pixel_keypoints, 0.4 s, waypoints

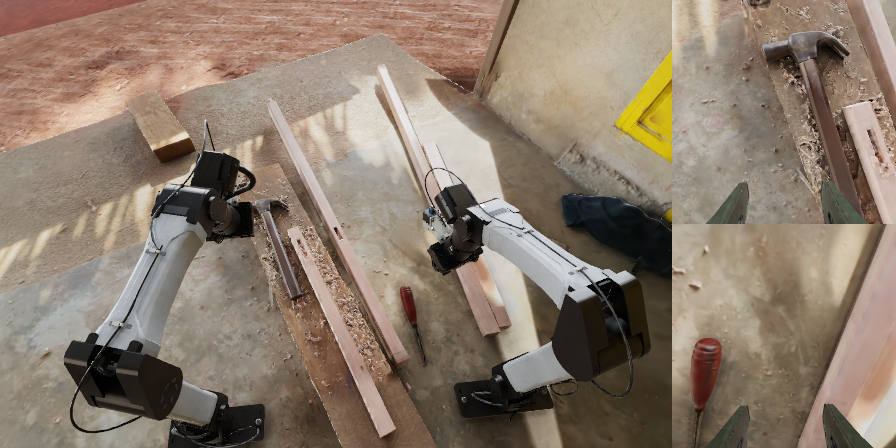R 262 92 862, -2 42 91, 89 -40 20, 49. L -214 4 775, -3 13 99, 99 -10 4, 49. Camera 892, -3 -56 -83

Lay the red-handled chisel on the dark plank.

R597568496568600495598591490 L386491500420501501385505500
